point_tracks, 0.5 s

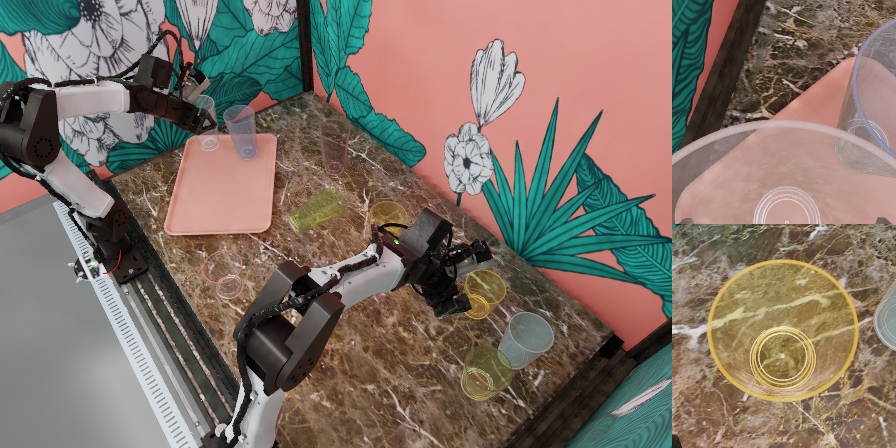R 242 127 876, 69 35 63, 18 76 -62, 91. L -356 -280 1172, 42 1 91, 79 48 -38, 79. Camera 873, 0 -63 -78
0: (423.3, 270.4, 0.800)
1: (448.1, 264.8, 0.910)
2: (467.6, 312.1, 0.842)
10: (167.7, 107.8, 1.063)
11: (215.2, 126.5, 1.153)
12: (190.1, 111.8, 1.190)

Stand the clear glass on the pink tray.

0: (423.5, 270.6, 0.800)
1: (448.1, 264.6, 0.911)
2: (467.9, 312.6, 0.841)
10: (170.8, 117.1, 1.084)
11: (215.0, 133.7, 1.177)
12: (194.4, 121.6, 1.208)
